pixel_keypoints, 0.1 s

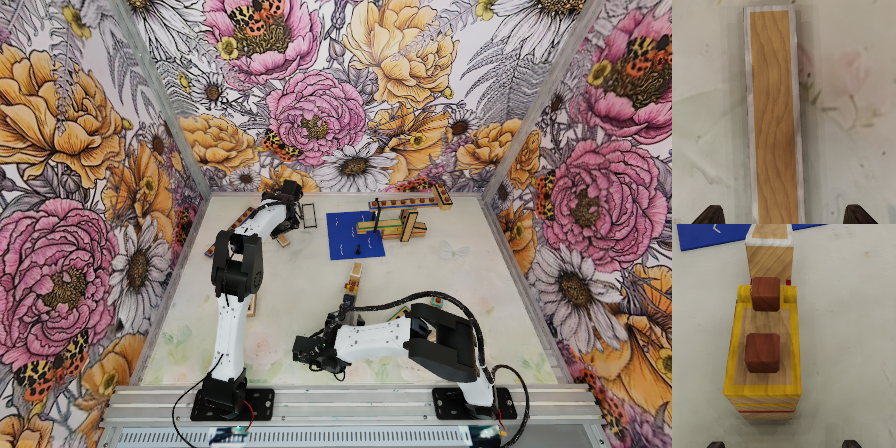R 37 268 849, 22 -27 94, 97 17 -18, 55. L -201 18 1040, -28 28 92, 81 -44 38, 55. Camera 866, 1 -64 -77

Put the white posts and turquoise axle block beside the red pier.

R502676501499627496521636501 L447492501449499499434513502
